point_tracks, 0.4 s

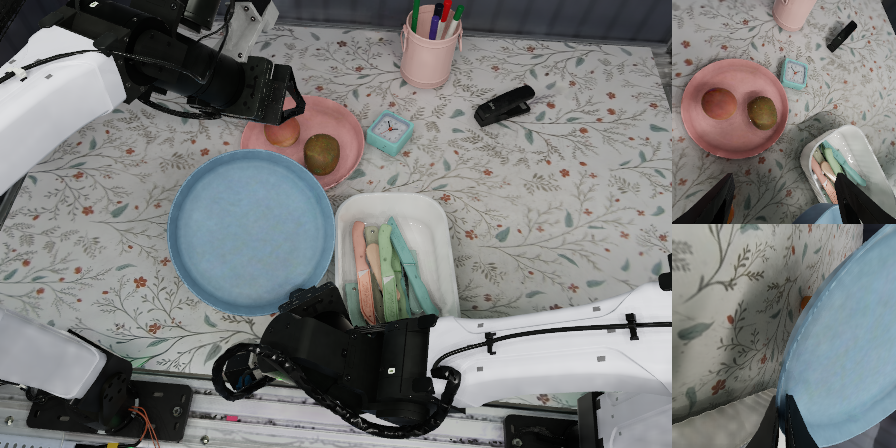R -46 93 651, -39 -32 86, -31 -84 -45, 7. L -78 -152 648, 50 4 87, 84 22 -50, 74. Camera 703, 0 -50 -87
0: (336.6, 348.8, 0.548)
1: (302.8, 306.4, 0.657)
2: (295.5, 289.9, 0.645)
10: (204.9, 75.1, 0.544)
11: (304.0, 107.1, 0.625)
12: (245.5, 99.0, 0.672)

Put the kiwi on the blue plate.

0: (328.1, 362.0, 0.535)
1: (302.6, 329.1, 0.650)
2: (295.0, 316.6, 0.644)
10: (253.4, 104.6, 0.597)
11: (325.9, 127.2, 0.697)
12: (261.5, 120.4, 0.726)
